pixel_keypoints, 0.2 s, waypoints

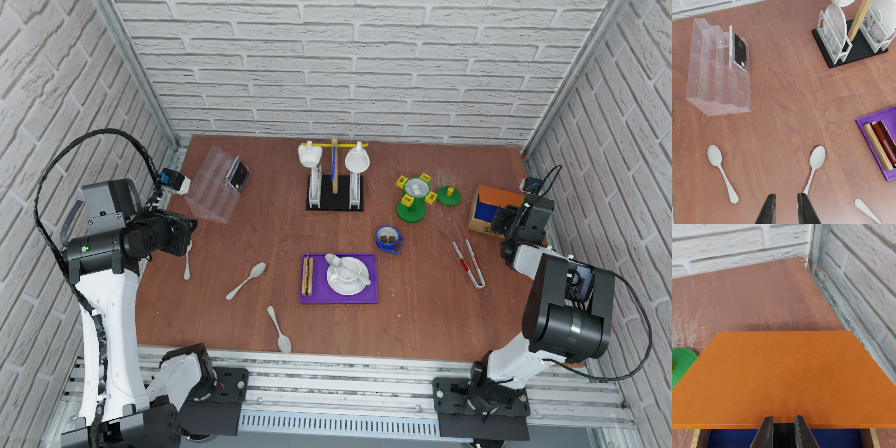R 451 -35 982, 27 -41 87, 95 27 -17, 14. L -294 -1 767, 24 -19 95, 94 28 -18, 14. Camera 932, -1 -54 -84

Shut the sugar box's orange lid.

R675531518667488506677493507 L313520500363504499346496500
